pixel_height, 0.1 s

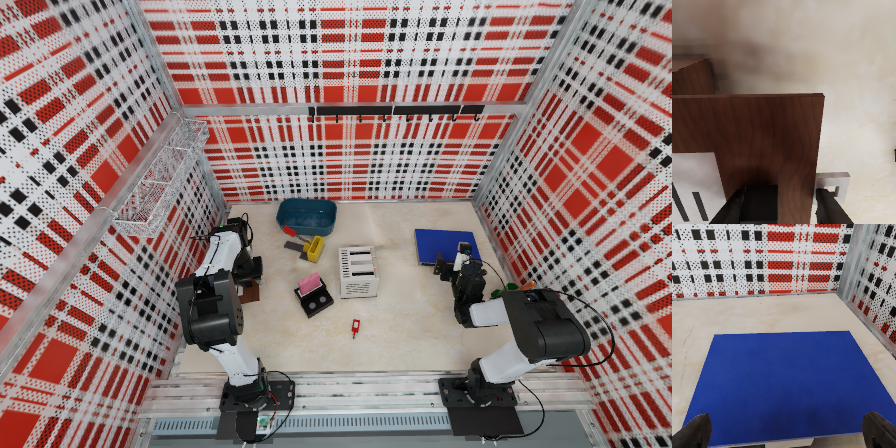R 401 789 526, 16 24 96, 99 -6 -15, 91. L -277 801 439, 0 100 -1, 98 0 21, 39. Camera 896, 0 76 65, 100 0 0

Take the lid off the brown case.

L252282096501500500461
